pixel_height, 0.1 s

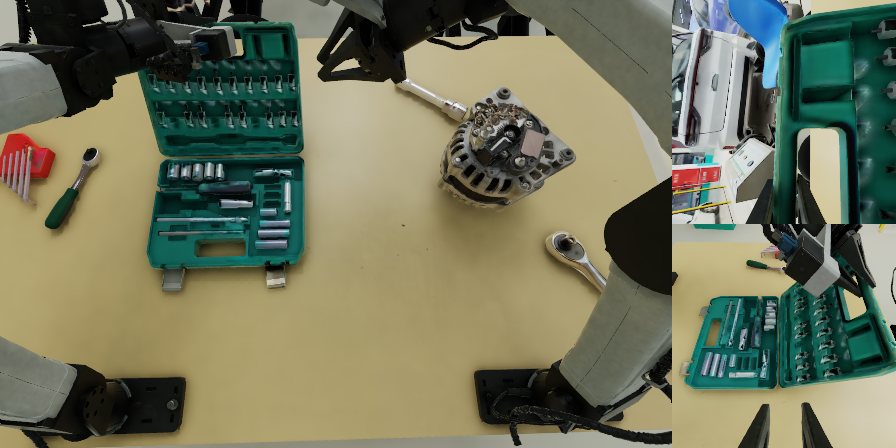R -7 338 334, -81 59 -2, -3 -1 100, 22. L -185 385 447, 56 41 72, 5 85 -52, 16. Camera 554, 1 94 34, 100 -1 0

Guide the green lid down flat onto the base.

R327065216500500500499 L202034188520498504497
